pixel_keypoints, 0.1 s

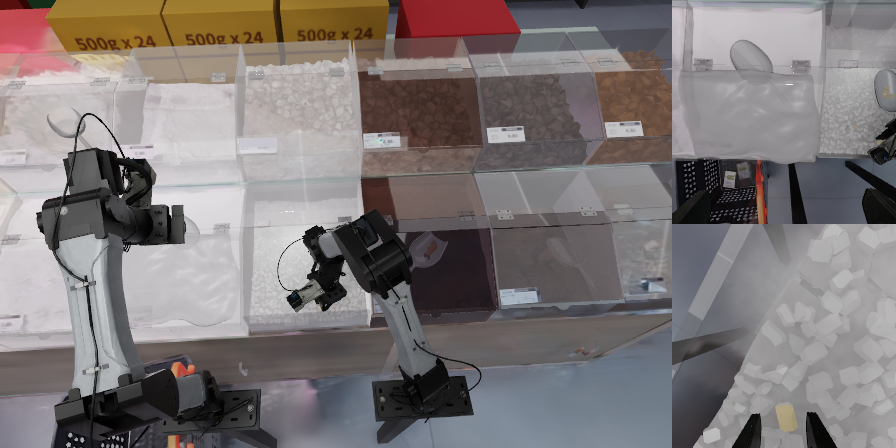R -39 222 1082, -17 75 63, -57 -60 56, 29. L -336 9 736, -4 8 100, 100 -6 5, 92. Camera 1064, -1 -55 -84

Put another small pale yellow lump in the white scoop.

R493576502488624509483616495 L292500500
